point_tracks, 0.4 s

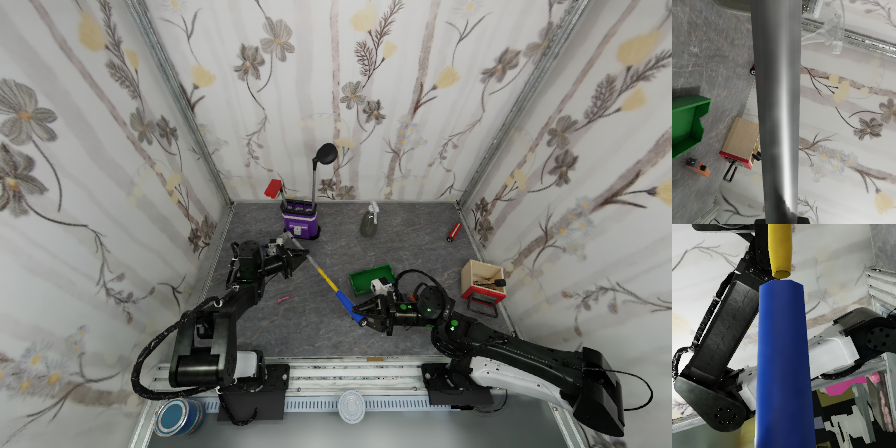R 55 227 631, -100 -1 7, 4 82 57, 24. L -102 100 822, 86 -27 44, 4 -82 -57, 11. Camera 897, 1 -63 -78
0: (405.4, 314.7, 0.622)
1: (357.6, 307.5, 0.618)
2: (357.3, 318.3, 0.644)
10: (270.1, 266.4, 0.769)
11: (305.1, 250.4, 0.813)
12: (305.4, 257.5, 0.831)

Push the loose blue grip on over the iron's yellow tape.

0: (404.0, 313.3, 0.625)
1: (356.4, 309.3, 0.629)
2: (356.3, 314.1, 0.640)
10: (270.1, 266.4, 0.769)
11: (305.2, 251.7, 0.816)
12: (305.4, 256.2, 0.828)
